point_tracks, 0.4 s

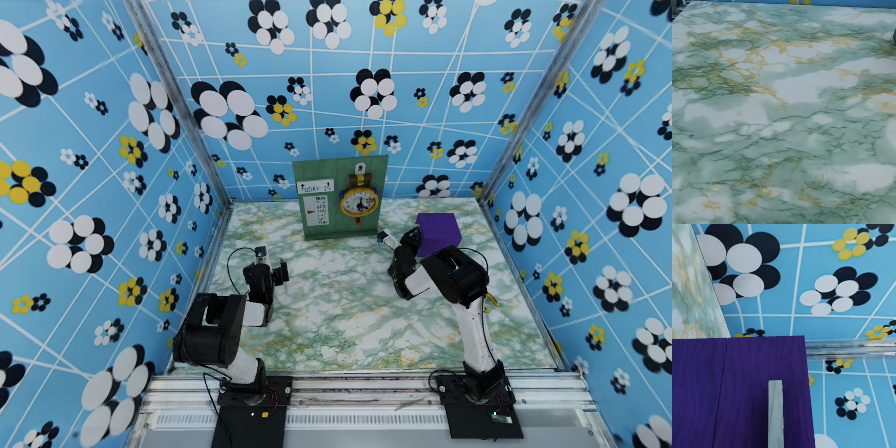R 289 35 990, 50 -68 53, 0 -61 -79, 41. L -238 139 952, -15 -45 88, 99 -12 11, 93. Camera 893, -2 -64 -77
0: (403.3, 258.3, 0.926)
1: (413.8, 238.3, 1.014)
2: (417.6, 228.5, 0.966)
10: (265.1, 286.0, 0.846)
11: (284.1, 261.6, 0.958)
12: (251.2, 266.0, 0.946)

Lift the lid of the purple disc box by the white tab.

0: (403.9, 256.0, 0.936)
1: (414.2, 235.6, 1.020)
2: (416.9, 227.8, 0.983)
10: (265.1, 285.9, 0.846)
11: (284.1, 261.5, 0.958)
12: (251.1, 266.0, 0.946)
